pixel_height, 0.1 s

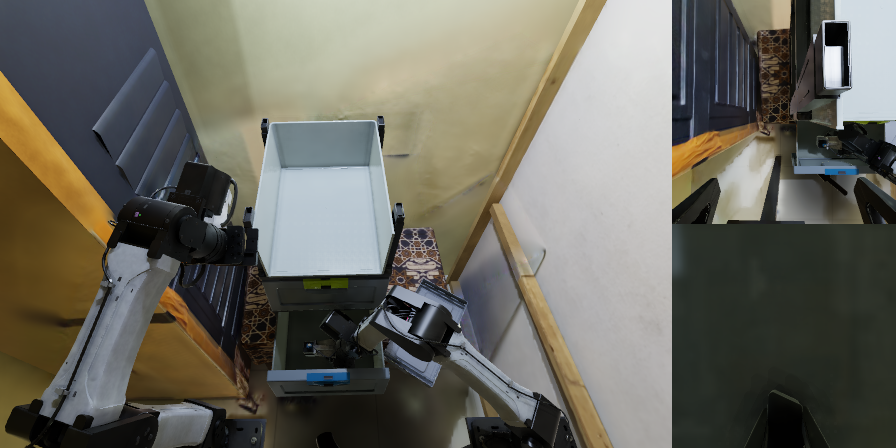R -20 1065 341, -34 94 10, 0 -11 99, 21. L -214 545 370, -2 89 45, 100 2 1, 95. Camera 1103, -1 78 62, 100 1 0

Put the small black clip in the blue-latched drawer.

R332353040502500502479 L228251558
